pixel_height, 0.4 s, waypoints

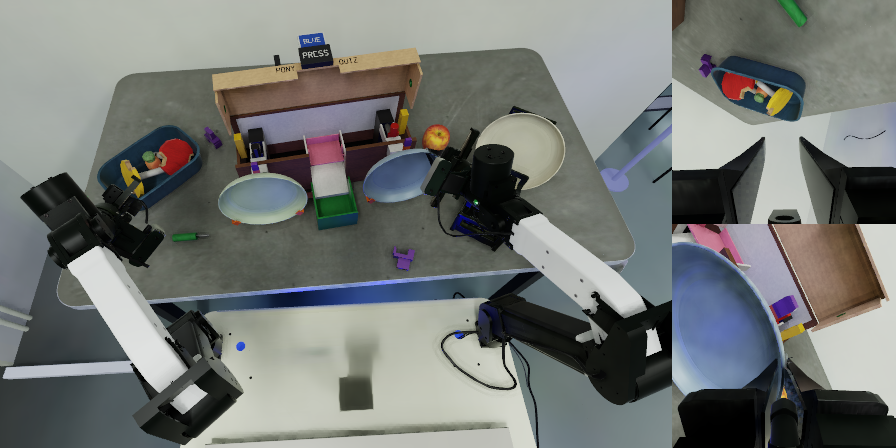R 197 623 501, -39 38 84, 37 -77 52, 4. L -416 596 351, -30 71 64, -63 36 -69, 30. Camera 819, -1 88 47, 100 1 0

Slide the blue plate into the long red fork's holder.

R431154195500500500525 L119206221501495496499
